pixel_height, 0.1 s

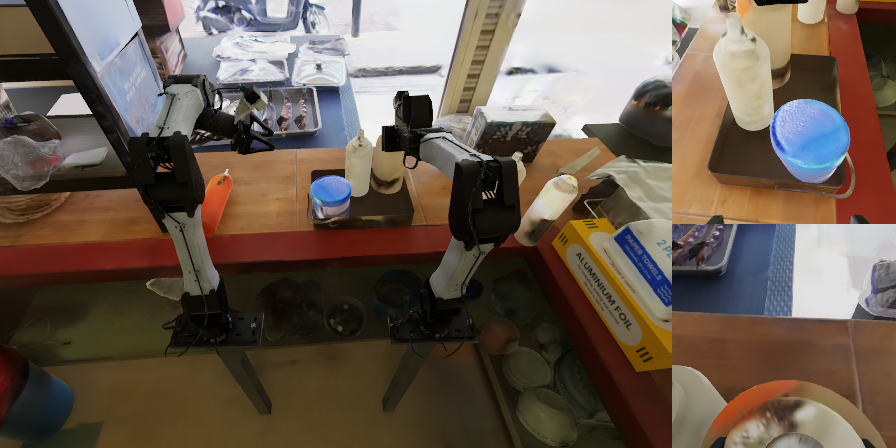R 175 572 813, -11 54 83, 99 0 13, 59. L -163 521 721, 86 48 15, 18 0 -98, 57. Camera 796, 1 76 65, 100 -1 0

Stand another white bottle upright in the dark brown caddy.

R395140201499500499459 L269140274500500500499
